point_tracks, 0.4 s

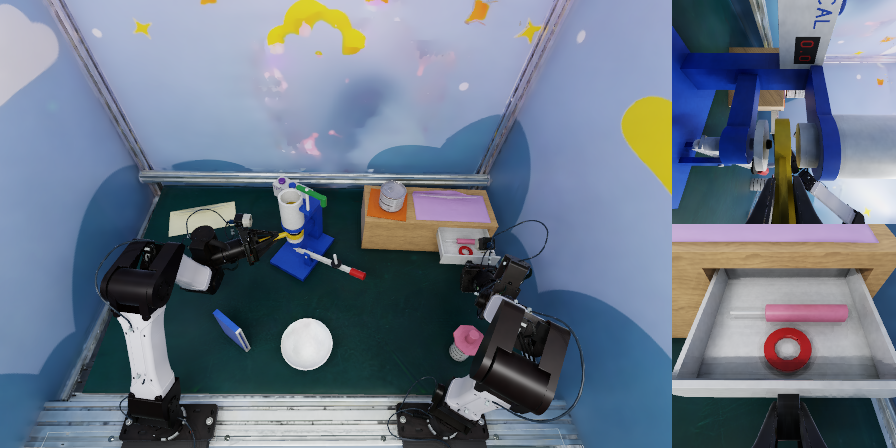R 375 121 923, 2 -28 96, 100 4 0, 14. L -171 36 922, 91 -31 29, 3 -64 -77, 13. Camera 880, 2 -63 -77
0: (488.7, 287.6, 0.808)
1: (464.2, 267.2, 0.923)
2: (476.4, 267.7, 0.923)
10: (231.7, 251.1, 0.888)
11: (273.9, 233.2, 0.910)
12: (275.3, 240.4, 0.935)

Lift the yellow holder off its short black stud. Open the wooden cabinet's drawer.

0: (489.3, 289.0, 0.804)
1: (466.9, 268.5, 0.919)
2: (474.1, 268.8, 0.919)
10: (231.7, 251.1, 0.888)
11: (274.2, 234.7, 0.915)
12: (275.0, 239.1, 0.930)
